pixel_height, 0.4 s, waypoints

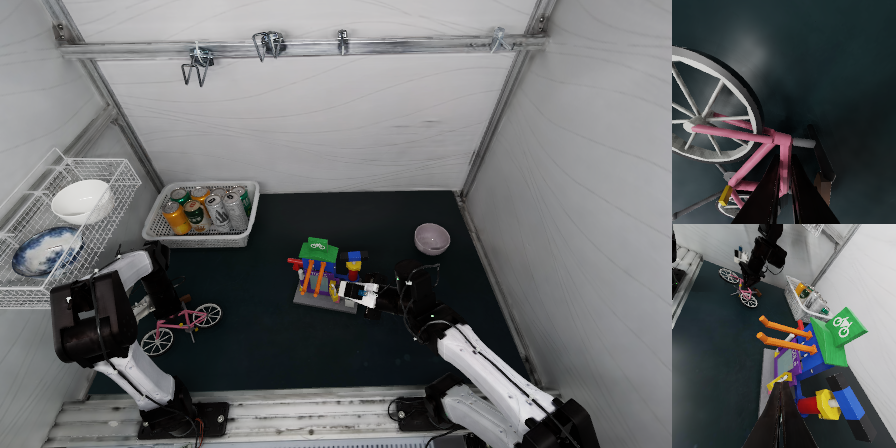R 19 679 369, -85 35 40, 22 -46 86, 0. L -475 850 379, -11 98 -16, -59 6 81, 9. Camera 879, 0 76 65, 100 1 0

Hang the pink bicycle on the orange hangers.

R343292199500495501500 L171317029500500500491
